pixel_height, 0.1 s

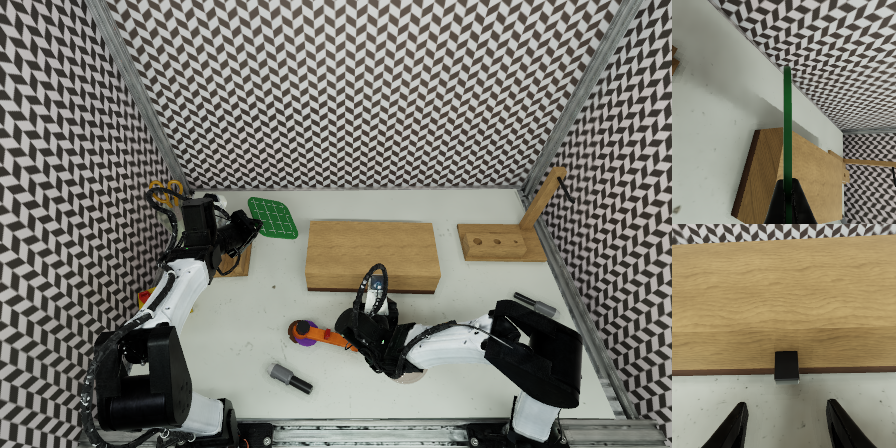R 77 802 412, 2 47 88, 100 1 -3, 55. L -202 672 549, 43 50 75, 62 -77 16, 5. Camera 879, -1 77 63, 100 2 0

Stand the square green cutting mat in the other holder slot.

R372300077500500500501 L242225214489504544495
